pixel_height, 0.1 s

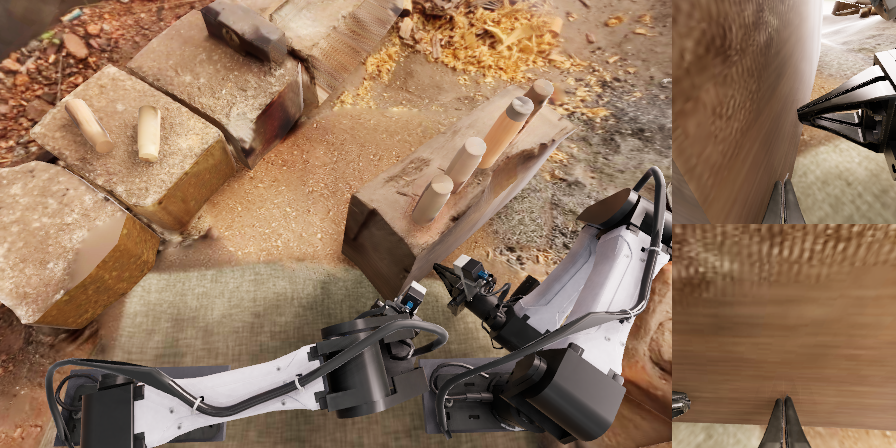R 232 749 191, -63 30 71, 74 -2 67, 0. L 166 751 144, 54 29 79, 82 0 -57, 0. Camera 784, 1 93 37, 100 -1 0

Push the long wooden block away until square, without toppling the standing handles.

R431273057507487518500 L398282037506483502500
